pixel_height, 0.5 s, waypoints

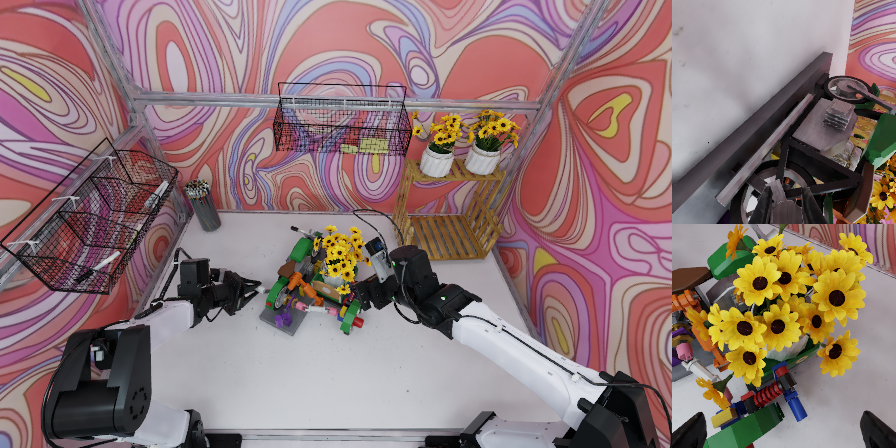R 98 619 414, -44 62 65, 82 0 57, 93. L -207 726 454, 62 53 57, 26 -83 48, 17. Camera 818, 2 72 70, 100 -2 0

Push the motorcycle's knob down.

R369279199500500500501 L260278101500496502495
